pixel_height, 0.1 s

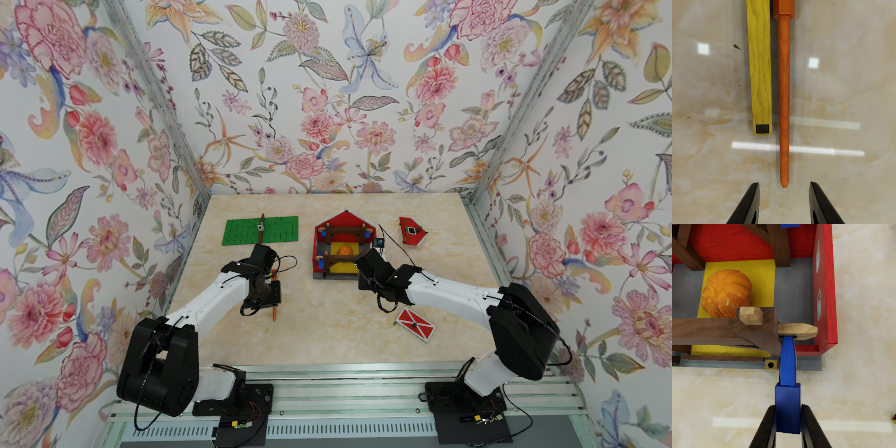R 115 769 450, -8 77 64, 100 10 0, 15. L -195 807 376, 6 98 20, 99 -8 13, 30. Camera 872, 1 76 65, 100 -1 0

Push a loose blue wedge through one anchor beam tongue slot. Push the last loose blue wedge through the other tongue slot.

R371274101501499501485 L270302065500500500501
